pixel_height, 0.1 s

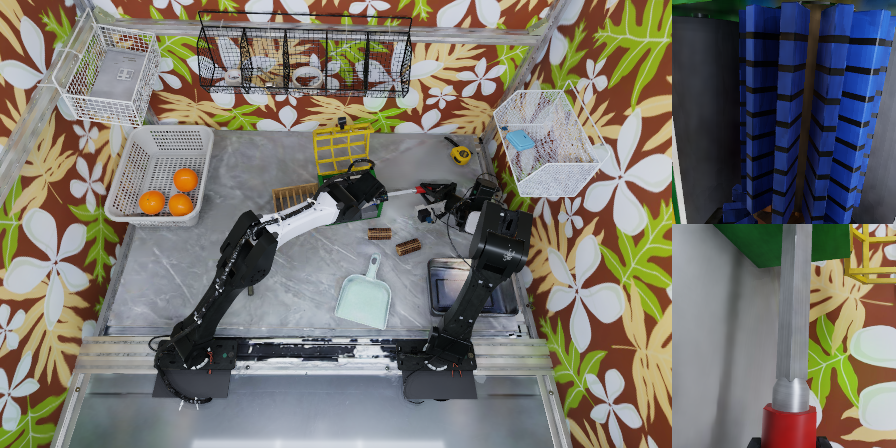R 289 911 638, -67 29 69, -9 -95 31, 24. L 50 902 592, 0 76 65, 16 64 -75, 48. Camera 981, 2 87 49, 100 -2 0

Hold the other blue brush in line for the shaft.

R424189070500500500494 L346201073499501502457
